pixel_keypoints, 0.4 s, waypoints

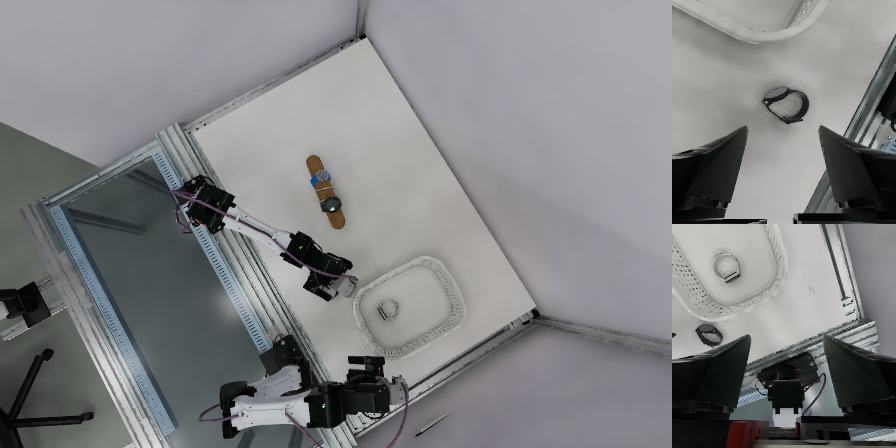R 86 409 1116, 55 5 84, 10 99 -12, 85. L -21 180 1296, 42 57 71, -56 78 -29, 84. Camera 1397, 1 -12 -99

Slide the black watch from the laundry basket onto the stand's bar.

R508745500530698500534754500 L475596494482622525501579496
